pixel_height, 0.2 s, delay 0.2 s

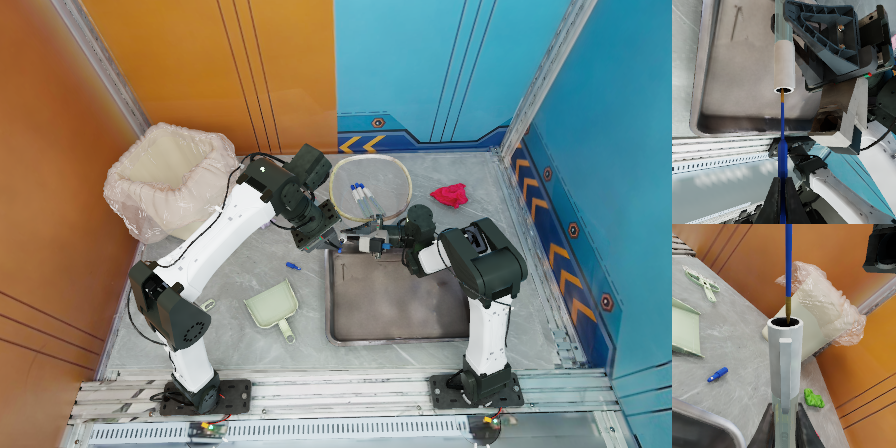R 5 763 465, -100 1 6, 4 -70 72, 14. L -14 659 378, 51 86 -6, 80 -44 42, 5. Camera 912, -2 84 55, 100 2 0

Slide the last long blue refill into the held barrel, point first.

R346235150500500500486 L338242236500500500495
